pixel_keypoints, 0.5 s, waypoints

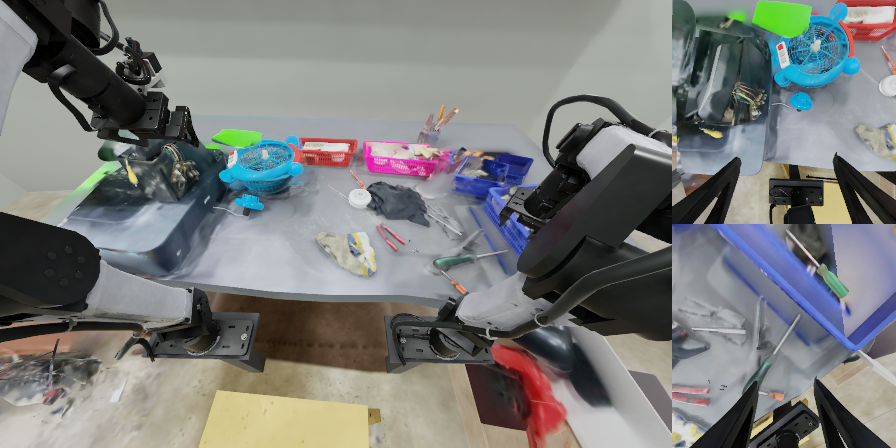R 425 12 519, 17 51 84, 72 52 -46, 54. L -323 -160 425, -2 18 98, 100 1 2, 92. Camera 542, 2 -63 -77

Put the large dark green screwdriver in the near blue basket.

R641487582620512565638552538 L271306500363377500304376500
